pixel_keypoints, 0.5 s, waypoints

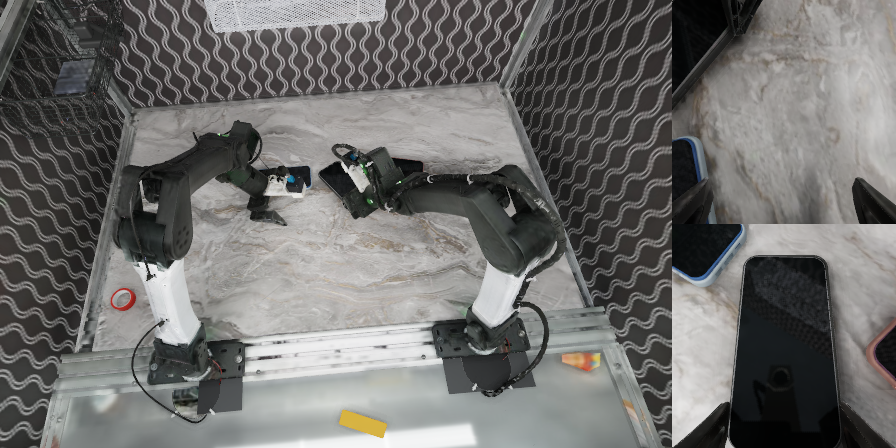R 57 -70 959, -35 -4 93, 80 -53 28, 75. L -120 -45 926, 59 43 68, -19 90 -40, 92. Camera 848, -2 -46 -89

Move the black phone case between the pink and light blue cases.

R537449513506447513524432499 L414433488445502488456438489
